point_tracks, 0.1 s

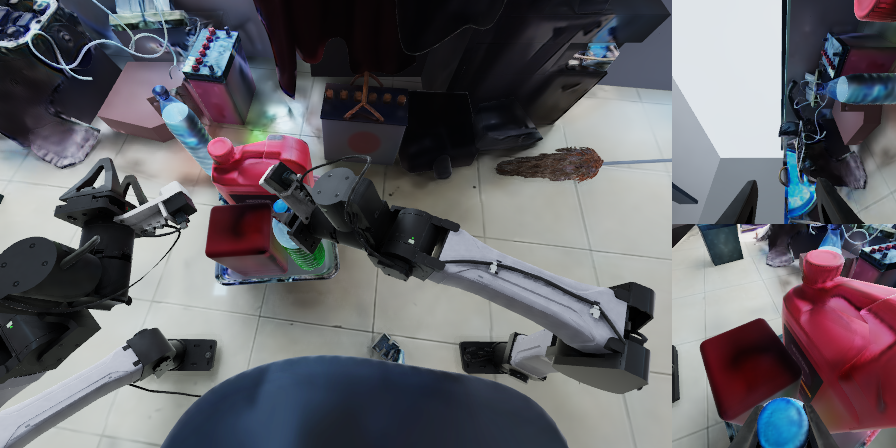R -96 -26 487, -78 -20 59, 47 -82 34, 29. L -334 -76 414, -18 -90 38, 3 39 92, 44. Camera 749, -1 -37 -93
0: (334.6, 223.0, 0.416)
1: (275.6, 220.7, 0.479)
2: (290.0, 199.2, 0.495)
10: (107.5, 247.9, 0.368)
11: (133.7, 185.3, 0.443)
12: (101.3, 162.2, 0.385)

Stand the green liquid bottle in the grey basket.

0: (342.8, 222.5, 0.408)
1: (281.2, 208.6, 0.463)
2: (287.4, 199.6, 0.470)
10: (107.5, 247.9, 0.368)
11: (133.8, 185.4, 0.443)
12: (101.2, 162.2, 0.384)
